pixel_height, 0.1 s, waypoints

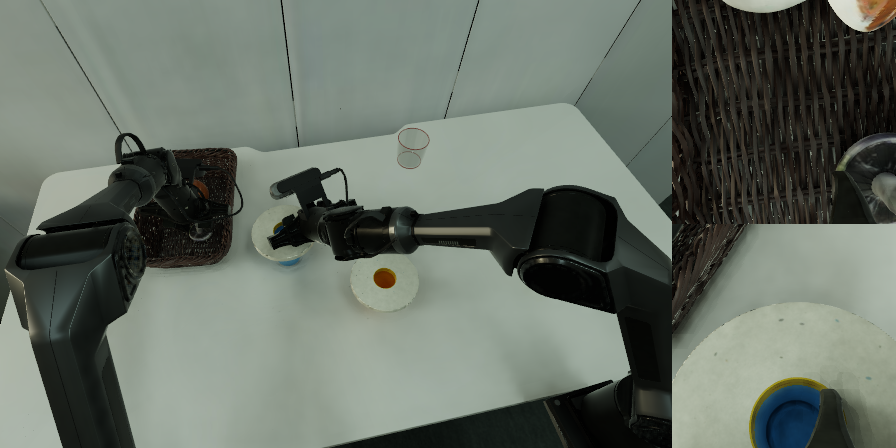R -64 597 417, -36 72 59, 86 2 51, 44. L -284 661 447, -1 98 19, 100 1 0, 40. Camera 711, 0 83 56, 100 0 0

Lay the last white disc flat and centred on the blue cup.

R302220102500501501487 L198225050501500501499
